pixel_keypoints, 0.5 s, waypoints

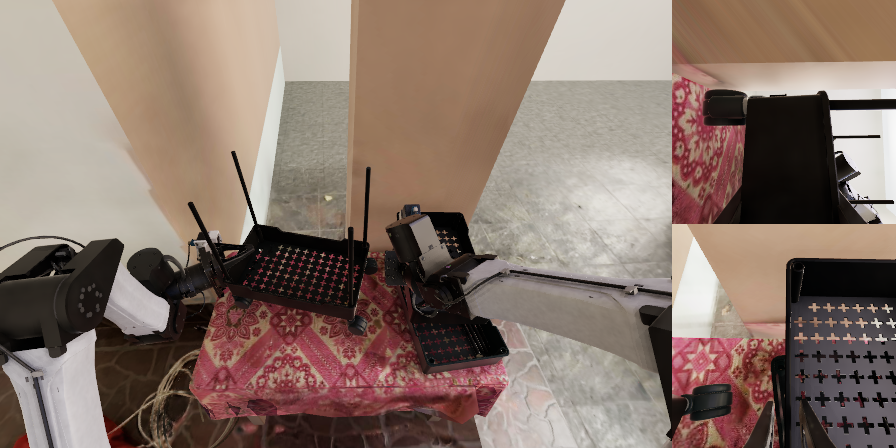R 143 74 660, 1 -7 100, 100 -1 -1, 20. L -182 72 665, 89 -34 32, -1 -69 -72, 53. Camera 625, 0 -69 -72

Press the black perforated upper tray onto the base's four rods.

R581568499560548499575548499 L358584500414543523417557479
